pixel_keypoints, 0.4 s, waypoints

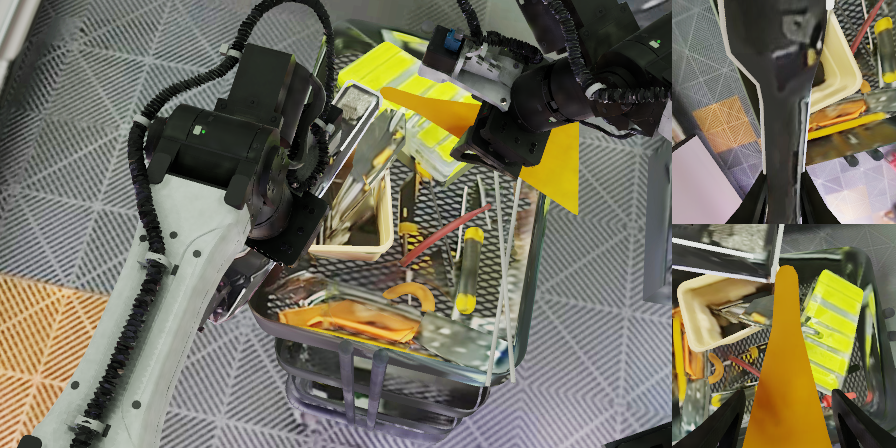R 141 -103 768, -46 10 88, 38 -88 30, 69. L -56 4 731, 10 21 97, 86 48 -19, 25. Camera 859, 0 -36 -93

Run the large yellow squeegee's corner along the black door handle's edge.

R723290516635373519647317506 L418463500453513503436499497
